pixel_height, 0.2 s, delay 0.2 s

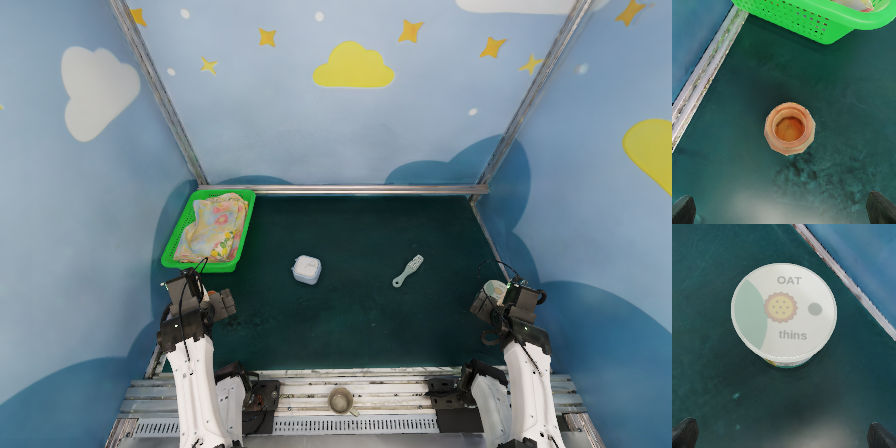R 475 764 311, 37 77 52, 83 -1 -56, 93. L -338 718 299, -28 81 51, 89 2 46, 94. Camera 877, 1 77 64, 100 -1 0

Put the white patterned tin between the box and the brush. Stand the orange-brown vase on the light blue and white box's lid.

R498307124506500498501 L209305166503502499501
